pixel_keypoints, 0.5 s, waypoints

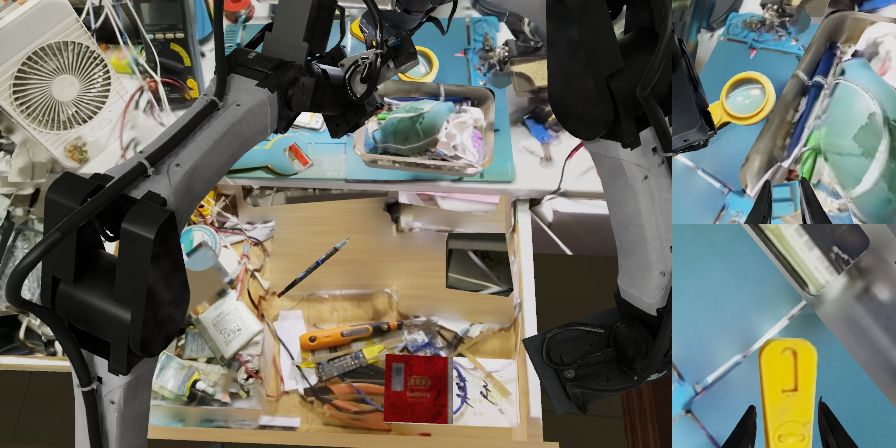R 69 -280 818, -22 8 97, 66 -72 21, 41. L 52 -174 747, 61 -9 79, 36 92 -17, 18. Camera 700, -9 -36 -93

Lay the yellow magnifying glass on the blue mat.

R568159502536223507545211497 L484303500543328500537309497
